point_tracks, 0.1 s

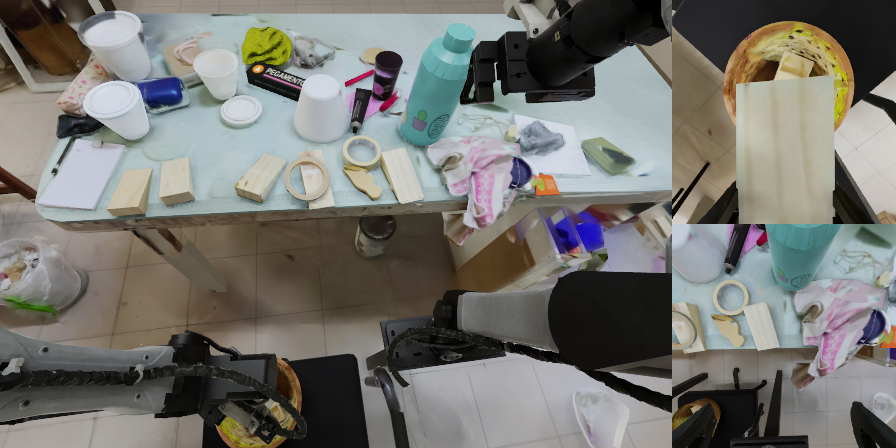R 221 -173 420, -10 3 100, 99 -6 10, 93. L -182 304 574, 2 53 85, -61 68 -41, 55. Camera 580, 6 -45 -89
0: (577.0, 41.9, 0.300)
1: (460.0, 97.2, 0.414)
2: (538.9, 95.3, 0.425)
10: (215.1, 382.0, 0.473)
11: (222.2, 407.6, 0.559)
12: (252.3, 370.8, 0.590)

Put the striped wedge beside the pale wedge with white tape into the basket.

0: (577.0, 41.9, 0.300)
1: (459.9, 97.2, 0.414)
2: (538.9, 95.2, 0.425)
10: (224.6, 389.5, 0.497)
11: (232.8, 409.9, 0.586)
12: (259.4, 384.7, 0.607)
